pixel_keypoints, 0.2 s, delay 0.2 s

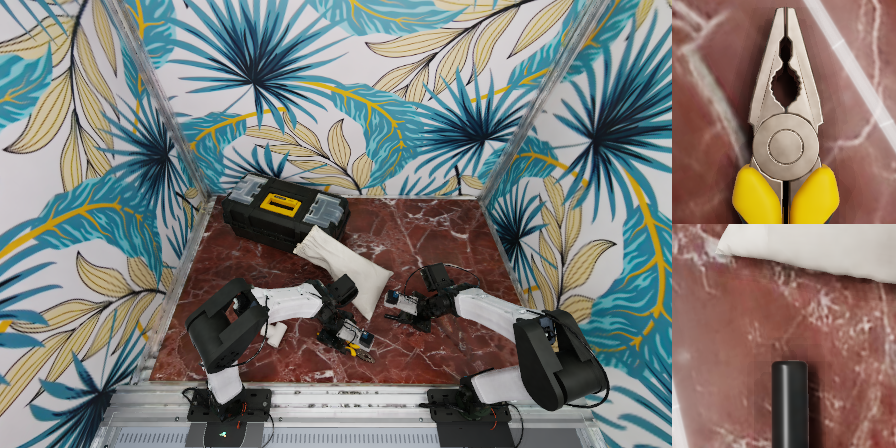R 199 286 869, -49 48 73, 25 -73 64, 12. L 31 344 820, 39 76 52, -50 64 -58, 43. Camera 868, 2 -63 -78

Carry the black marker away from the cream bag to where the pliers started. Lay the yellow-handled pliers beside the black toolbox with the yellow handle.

R615602436582624448582615439 L480622423497668444502658415
